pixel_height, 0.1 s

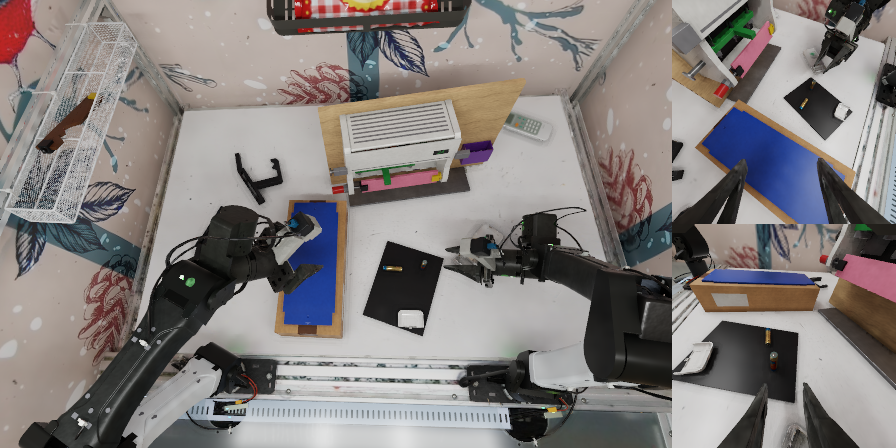R 191 793 247, -91 36 21, 20 -7 98, 35. L -107 663 225, 65 67 36, 49 -2 -87, 71. Camera 853, -7 92 39, 100 8 0

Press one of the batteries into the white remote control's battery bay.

R448264062493500508499 L309250200503502496501
